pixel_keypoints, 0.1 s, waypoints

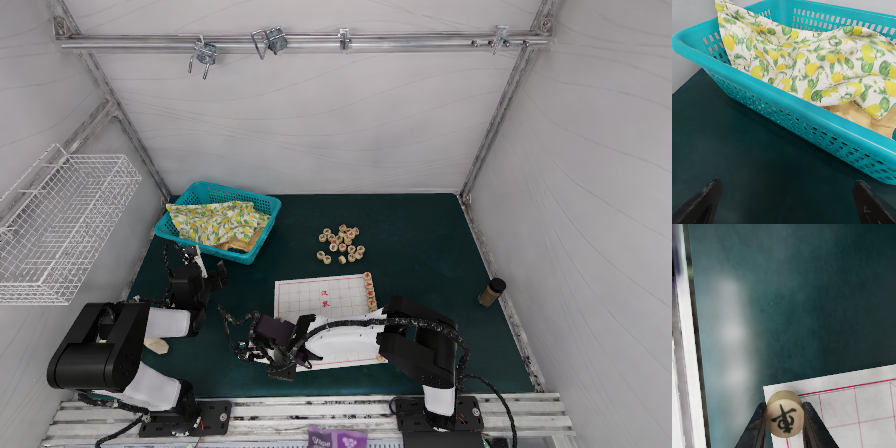R -155 357 795, -40 56 72, 6 -77 63, 25. L -391 130 926, -23 -40 89, 97 -20 16, 93. Camera 872, 0 -64 -77

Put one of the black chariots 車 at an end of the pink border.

R454691509439729502443692515 L363601500
